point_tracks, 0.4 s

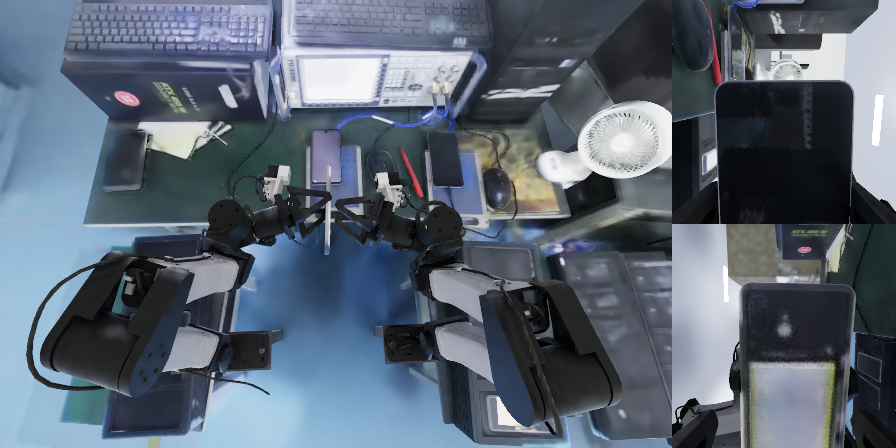R 12 -22 590, -95 -31 8, -1 30 95, 91. L -24 -37 602, 94 -31 14, 4 -31 -95, 80. Camera 997, 2 -30 -95
0: (401.1, 231.9, 0.579)
1: (342.9, 202.5, 0.537)
2: (341.2, 221.5, 0.642)
10: (265.9, 224.3, 0.585)
11: (324.3, 195.2, 0.554)
12: (324.2, 214.1, 0.650)

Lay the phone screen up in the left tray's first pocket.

0: (424.1, 236.6, 0.582)
1: (368.8, 197.9, 0.564)
2: (368.4, 222.2, 0.666)
10: (241.7, 235.7, 0.577)
11: (296.9, 198.6, 0.572)
12: (296.9, 216.9, 0.652)
